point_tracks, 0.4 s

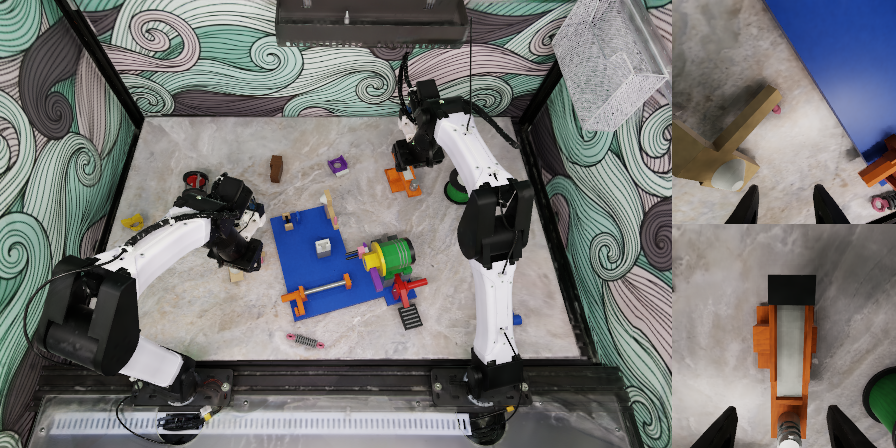R 183 -146 975, -9 26 96, 97 -21 15, 60. L -194 89 881, 16 45 88, 93 23 -29, 38. Camera 890, 1 -48 -88
0: (424.7, 142.9, 0.859)
1: (394.6, 168.1, 0.969)
2: (424.9, 162.1, 0.981)
10: (227.5, 242.0, 0.776)
11: (260.5, 267.2, 0.873)
12: (238.0, 260.4, 0.889)

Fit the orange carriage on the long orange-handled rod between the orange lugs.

0: (424.5, 141.8, 0.861)
1: (395.4, 166.3, 0.973)
2: (426.0, 160.3, 0.982)
10: (224.8, 254.6, 0.766)
11: (267.9, 275.1, 0.855)
12: (251.0, 260.8, 0.884)
